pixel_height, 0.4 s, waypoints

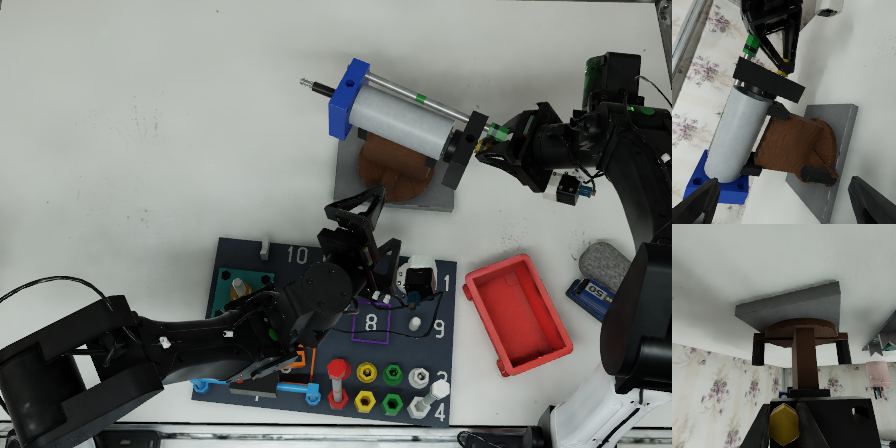R 217 867 425, -65 71 29, -42 -1 -91, 17. L 72 854 315, 57 22 79, 27 86 -43, 89. Camera 990, 1 94 34, 100 -1 0

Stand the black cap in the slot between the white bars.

R489150123501500501483 L412207150535521516501
